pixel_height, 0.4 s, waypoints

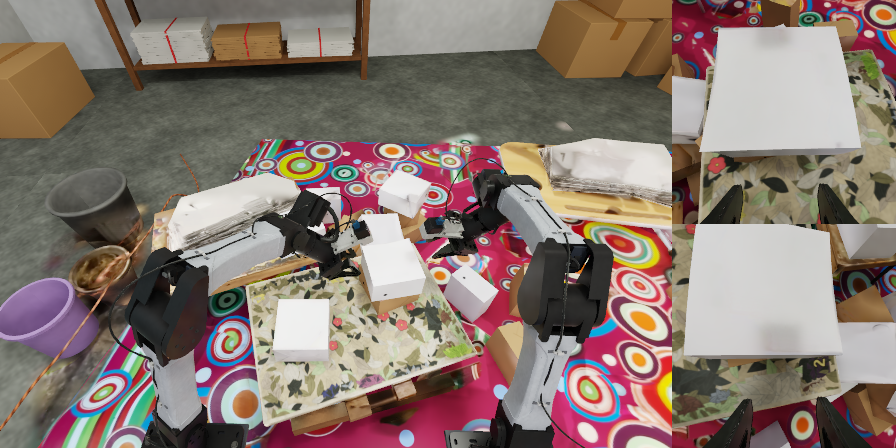R 230 651 522, -62 78 8, -16 -23 96, 44. L 31 661 483, 71 69 10, 15 0 -99, 51. Camera 1026, -1 73 68, 100 2 0

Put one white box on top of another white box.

R432252365497500499501 L353264362499498501499
